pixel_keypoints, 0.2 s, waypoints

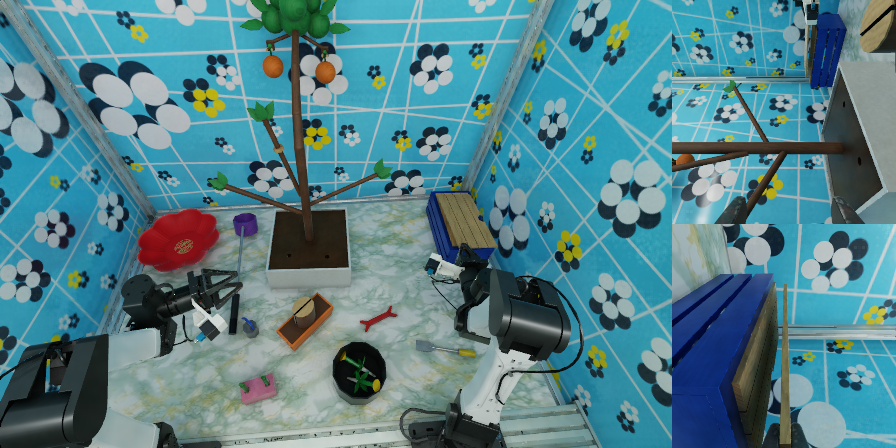R 360 67 876, 9 -72 69, 0 -69 -73, 5. L -236 133 727, 91 -31 26, 1 65 76, 45. Camera 839, -1 -65 -76

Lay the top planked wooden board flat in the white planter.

R639589451622530442624526447 L347613500403596504396572496
